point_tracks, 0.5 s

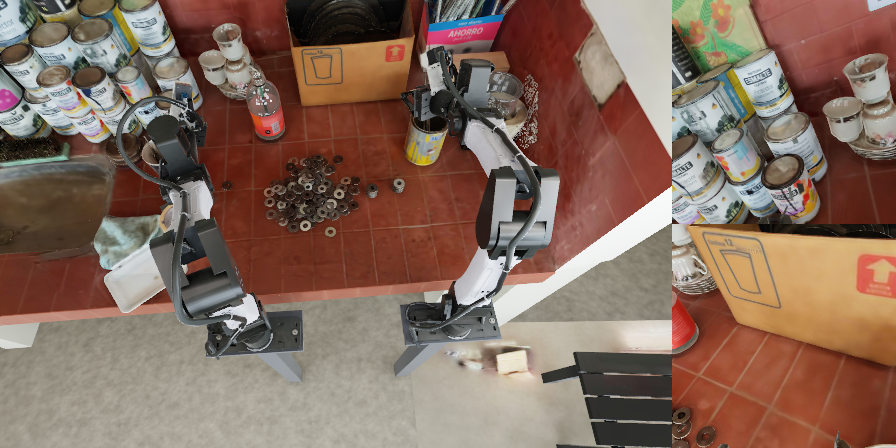R 185 -316 913, -52 -47 71, 84 -40 36, 43. L -354 -261 841, -28 -81 51, 89 -2 45, 3. Camera 902, -2 -47 -88
0: (448.6, 105.8, 0.828)
1: (402.0, 97.2, 0.902)
2: (422.1, 90.0, 0.925)
10: (181.3, 145.3, 0.780)
11: (183.2, 108.0, 0.846)
12: (172.1, 106.8, 0.836)

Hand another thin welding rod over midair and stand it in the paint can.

0: (433.1, 105.2, 0.793)
1: (380.4, 96.8, 0.850)
2: (399.0, 85.9, 0.877)
10: (181.2, 123.3, 0.719)
11: (181.2, 82.7, 0.780)
12: (170.7, 81.5, 0.771)
